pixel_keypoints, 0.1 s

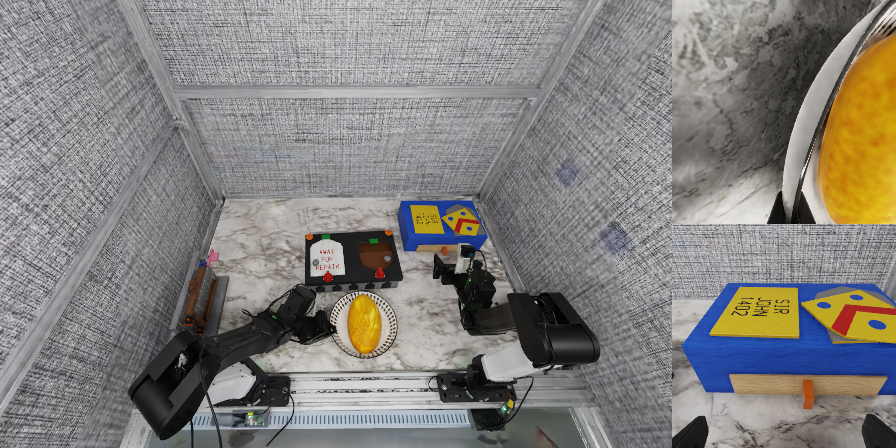R 376 110 910, -2 -62 79, 100 -2 2, 93. L -12 319 834, 68 35 64, 71 -54 -45, 6. Camera 889, 0 -63 -77

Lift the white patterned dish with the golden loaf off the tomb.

R628593500 L466652506498657509494661504
